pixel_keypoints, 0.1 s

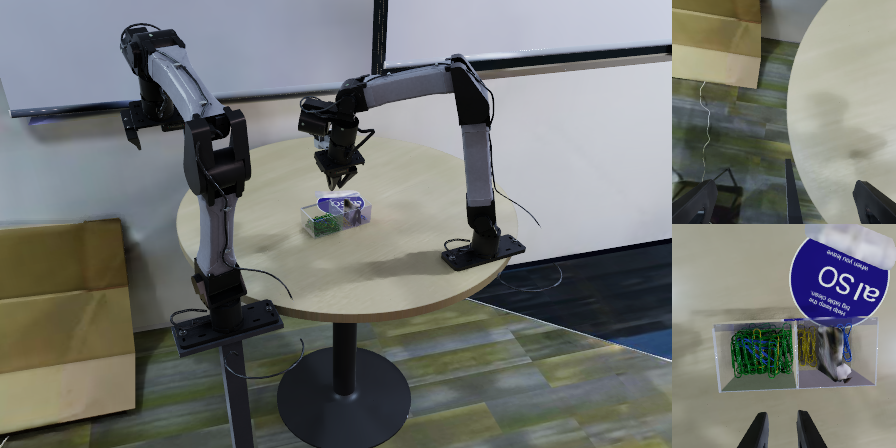R -1 -96 1422, -12 66 74, 89 -25 37, 20. L -359 -176 1229, -17 51 84, 92 -22 32, 92. Camera 815, 0 -84 -54

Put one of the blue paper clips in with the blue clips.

R498393502487449506500445503
